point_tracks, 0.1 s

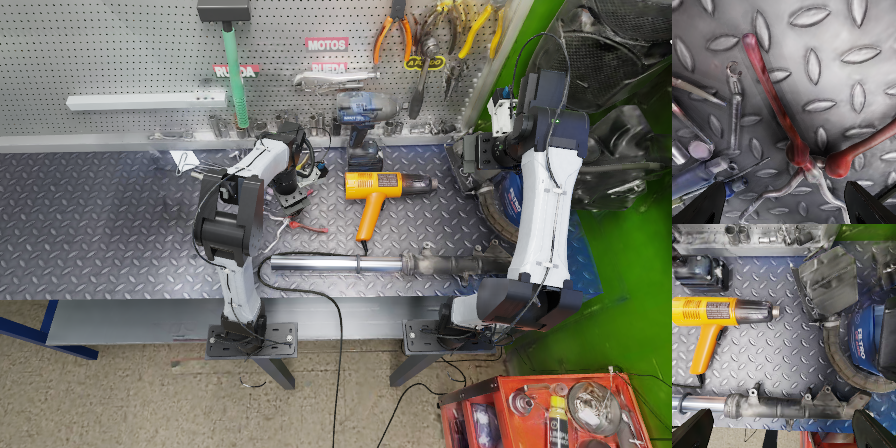R 303 -131 784, -2 -1 100, 100 -3 2, 92. L -126 -58 1032, -4 41 91, 53 78 -33, 80. Camera 949, 1 -47 -88
0: (516.0, 147.4, 0.664)
1: (459.5, 159.2, 0.783)
2: (515.2, 157.7, 0.785)
10: (284.7, 178.4, 0.923)
11: (297.8, 216.6, 1.016)
12: (279.0, 187.6, 1.048)

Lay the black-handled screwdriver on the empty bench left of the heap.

10: (278.8, 170.3, 0.921)
11: (297.1, 205.7, 1.019)
12: (269.8, 182.7, 1.043)
